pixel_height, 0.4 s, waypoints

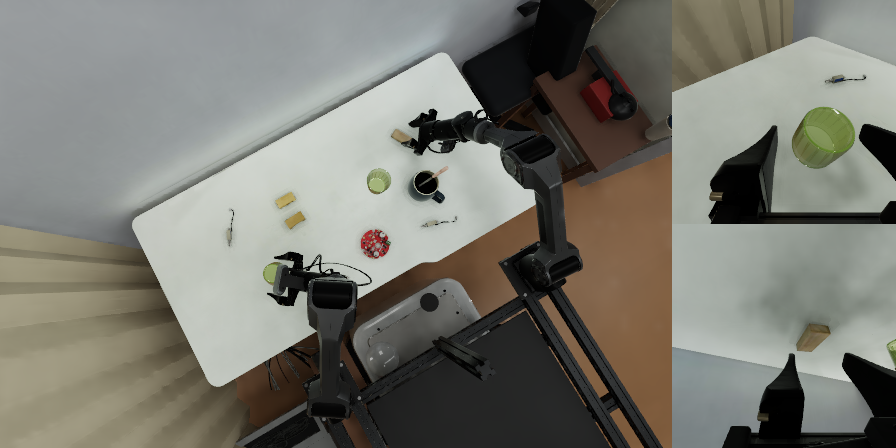R 229 1205 457, -54 82 20, -35 0 -94, 62. L -177 1188 21, -82 55 14, 17 1 98, 99. Camera 1258, 0 99 15, 100 0 0

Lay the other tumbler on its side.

R410135053500500500499 L273274049502502500458
